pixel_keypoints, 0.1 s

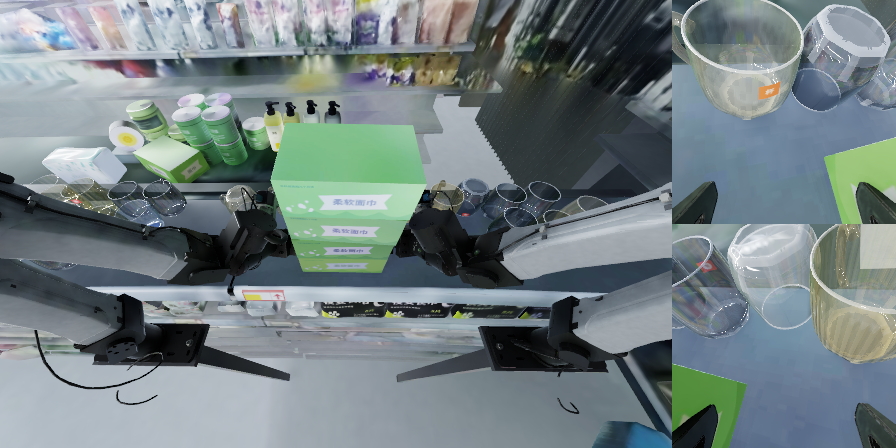R 162 17 585, -27 -27 92, 96 -7 26, 91. L -128 18 589, 33 -27 91, 95 6 -32, 90. Camera 545, -3 -59 -81

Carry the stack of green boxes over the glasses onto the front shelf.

R582536484529514468568508493 L430536481484512461445508489
